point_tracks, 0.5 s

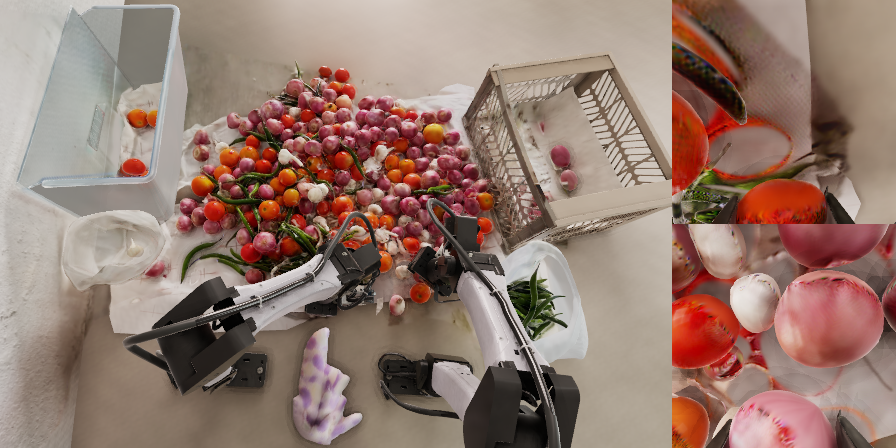R 205 114 812, -15 15 98, 79 61 2, 54. L -47 173 792, -22 39 89, -4 91 -41, 43. Camera 837, 1 -34 -94
0: (444.6, 270.8, 0.695)
1: (409.4, 262.4, 0.812)
2: (433.6, 281.0, 0.813)
10: (326.1, 286.3, 0.684)
11: (315.1, 311.7, 0.779)
12: (316.9, 284.7, 0.804)

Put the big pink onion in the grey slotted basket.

0: (457.5, 260.7, 0.623)
1: (417.9, 249.9, 0.740)
2: (443.3, 269.3, 0.744)
10: (326.9, 278.9, 0.614)
11: (316.5, 305.5, 0.712)
12: (318.5, 276.8, 0.735)
